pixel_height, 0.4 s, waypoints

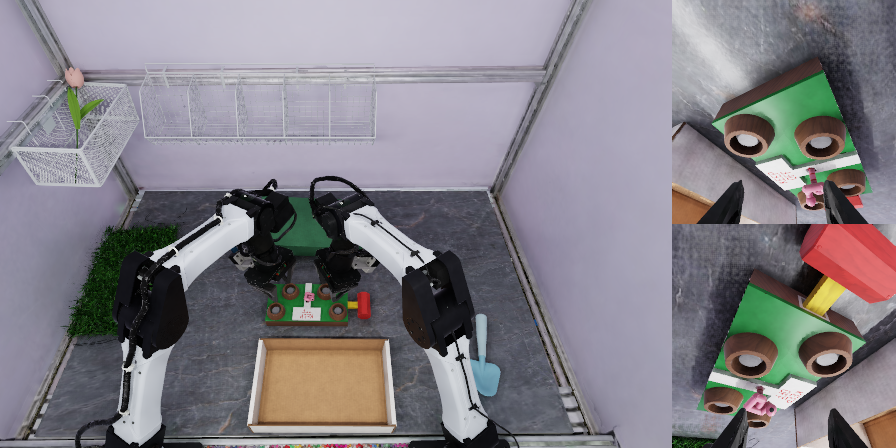R -12 776 462, -21 97 -14, 47 -3 -88, 51. L -130 775 464, 18 97 -14, 49 3 87, 51. Camera 864, 0 76 65, 100 0 0

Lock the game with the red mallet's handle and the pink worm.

R334288094504496501494 L280286101502505500499
